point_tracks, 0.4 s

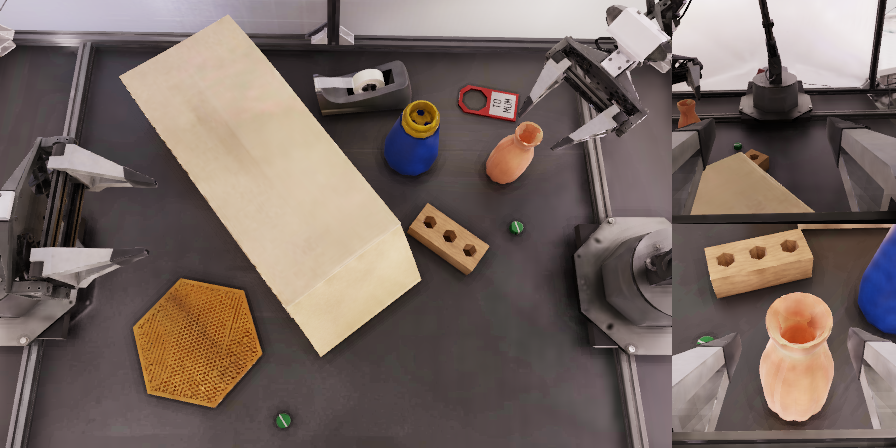R 295 -141 723, -72 65 25, -60 -76 23, 60. L -184 -7 479, 100 0 -5, -2 96 -29, 61. Camera 773, 1 -30 -95
0: (619.8, 61.5, 0.693)
1: (566.7, 144.3, 0.714)
2: (526.8, 103.4, 0.732)
10: (13.6, 215.9, 0.485)
11: (132.8, 258.6, 0.467)
12: (144.0, 175.9, 0.490)

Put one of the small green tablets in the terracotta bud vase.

0: (638.6, 45.3, 0.685)
1: (583.3, 129.2, 0.706)
2: (542.9, 87.8, 0.725)
10: (13.7, 215.8, 0.484)
11: (133.0, 258.4, 0.467)
12: (144.2, 175.8, 0.490)
